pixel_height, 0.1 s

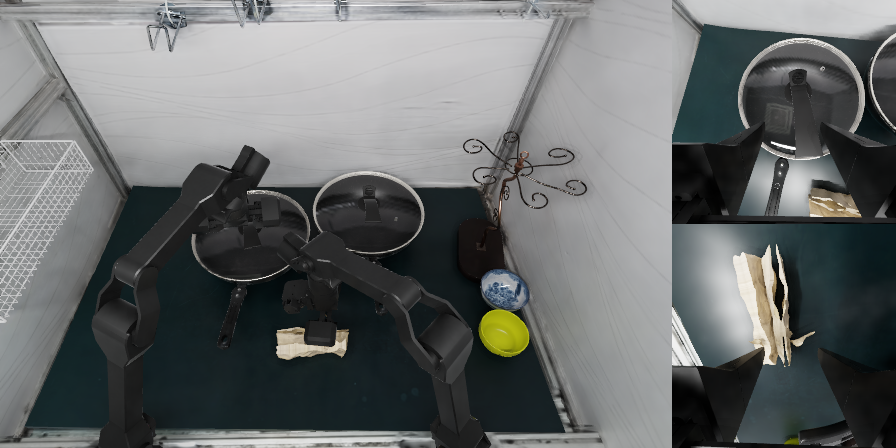R -17 793 401, 3 100 0, 10 0 99, 61. L -218 667 569, -15 88 45, 98 8 19, 64. Camera 890, 0 76 65, 100 0 0

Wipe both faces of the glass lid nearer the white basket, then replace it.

R324320092499497500499 L241223220501496498501
